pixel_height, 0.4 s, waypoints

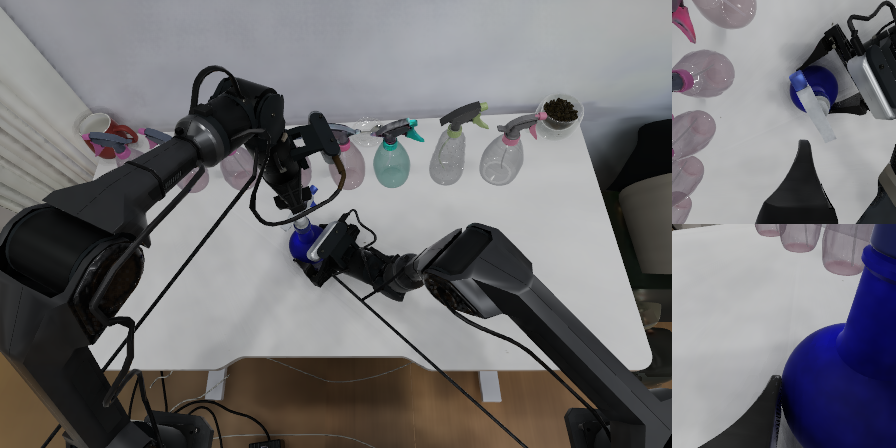R -130 816 384, -75 42 51, 56 -1 83, 86. L -128 593 380, 4 99 10, 37 7 -93, 55. Camera 850, -8 88 47, 100 10 0

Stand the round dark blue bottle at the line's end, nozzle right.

R315246063500502500459 L281196259502495497501
